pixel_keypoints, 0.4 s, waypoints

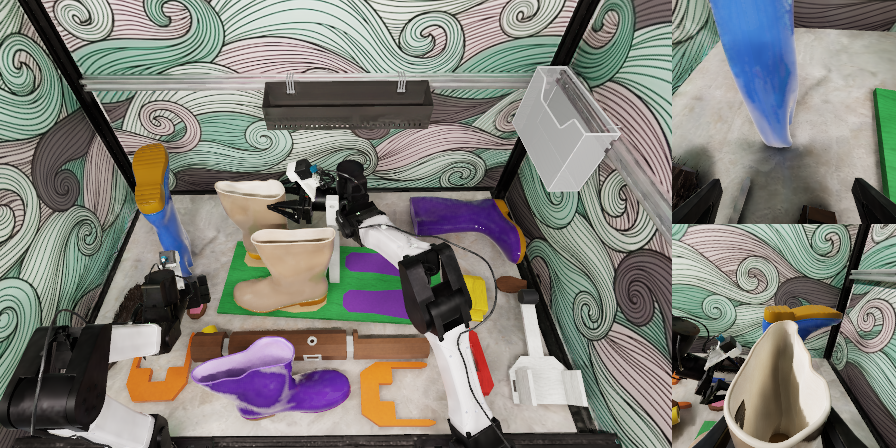R -139 -62 865, -100 -6 4, 7 -83 55, 54. L -385 145 960, -20 -31 93, 98 -14 16, 94. Camera 888, -1 -64 -77

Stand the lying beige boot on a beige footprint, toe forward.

R493469514440473528442457503 L338622500
